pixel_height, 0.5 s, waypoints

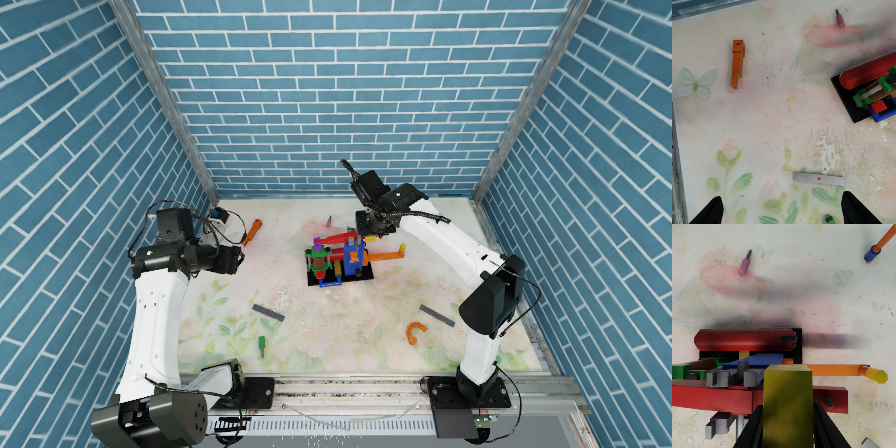R 93 622 504, -9 88 47, 99 4 11, 30. L -287 602 401, 15 79 59, 97 0 -25, 74. Camera 861, 0 77 64, 100 1 0

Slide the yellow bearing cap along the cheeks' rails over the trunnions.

R367228237501499500470 L228254260500500500501
